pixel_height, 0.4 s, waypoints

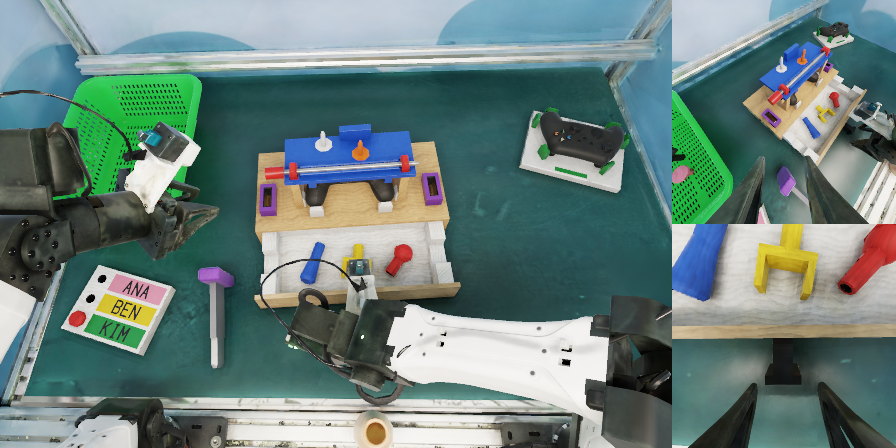R 12 676 160, -2 94 35, 100 0 5, 60. L -203 469 284, 54 64 54, 70 0 -71, 39. Camera 708, -4 88 47, 100 5 0

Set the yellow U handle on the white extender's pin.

R363307102511489502499 L201203239500499500501
